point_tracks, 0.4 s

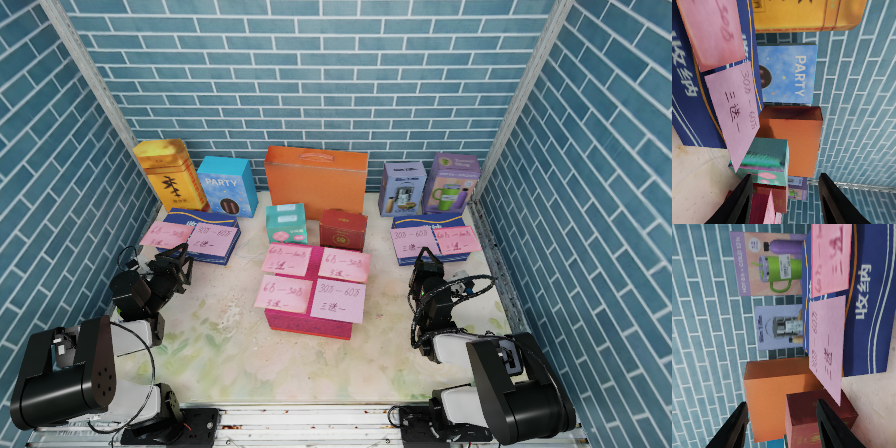R 230 88 858, 12 -68 72, -3 73 69, 49. L -394 78 856, 22 -66 72, 3 -73 -68, 50. Camera 874, 1 -64 -77
0: (427.2, 295.8, 0.771)
1: (426.5, 248.7, 0.834)
2: (420.8, 266.0, 0.881)
10: (158.1, 290.4, 0.770)
11: (182.3, 244.4, 0.832)
12: (189.9, 262.2, 0.880)

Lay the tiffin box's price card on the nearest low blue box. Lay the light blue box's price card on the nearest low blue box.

0: (426.9, 295.7, 0.773)
1: (426.0, 248.8, 0.837)
2: (420.6, 266.4, 0.884)
10: (158.0, 290.6, 0.772)
11: (182.4, 244.9, 0.836)
12: (189.8, 262.9, 0.883)
